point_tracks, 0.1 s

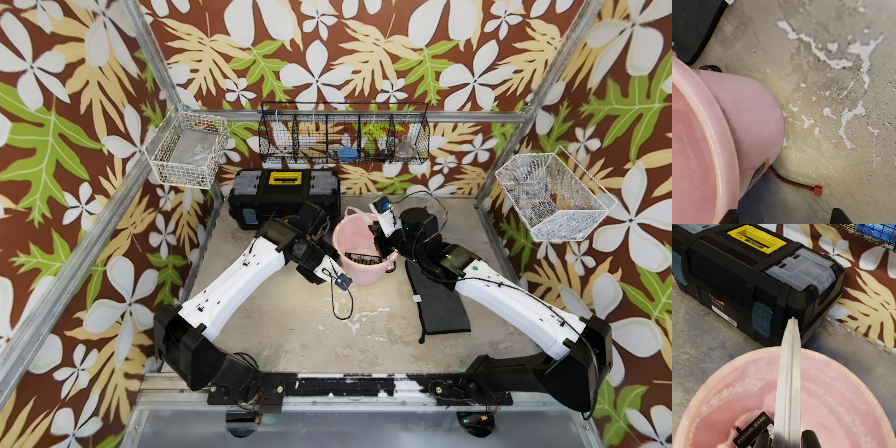R 105 9 750, -48 -31 82, 80 -53 27, 12. L -10 126 742, 47 45 76, -60 79 -10, 44. Camera 882, 0 -63 -78
0: (404.5, 243.4, 0.651)
1: (370.0, 230.4, 0.746)
2: (378.9, 224.2, 0.754)
10: (307.9, 254.2, 0.651)
11: (325.1, 280.1, 0.738)
12: (339.4, 260.9, 0.745)

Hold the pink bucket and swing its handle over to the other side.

0: (402.2, 248.1, 0.647)
1: (370.6, 234.4, 0.747)
2: (378.4, 228.6, 0.752)
10: (290.9, 256.3, 0.639)
11: (313.5, 276.5, 0.735)
12: (325.1, 255.3, 0.737)
